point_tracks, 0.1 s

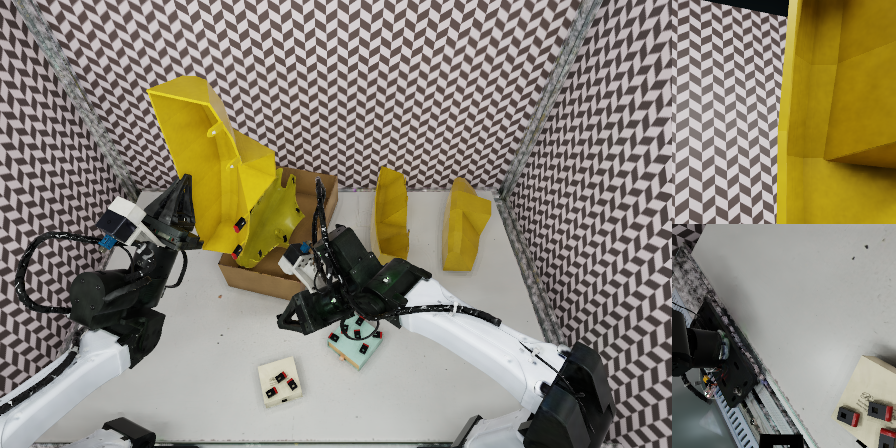R -87 171 682, -77 42 48, 52 -2 85, 13. L -225 -62 575, 38 -92 -6, 90 38 -21, 3. Camera 870, 0 -64 -77
0: (339.4, 298.8, 0.625)
1: (280.4, 323.6, 0.668)
2: (292.3, 319.2, 0.697)
10: (155.5, 256.3, 0.582)
11: (190.3, 184.7, 0.572)
12: (177.7, 179.1, 0.577)

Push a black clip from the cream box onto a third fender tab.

0: (342.0, 289.1, 0.586)
1: (271.7, 301.2, 0.622)
2: (278.6, 301.0, 0.640)
10: (155.4, 256.3, 0.582)
11: (189.4, 184.3, 0.572)
12: (178.3, 179.4, 0.576)
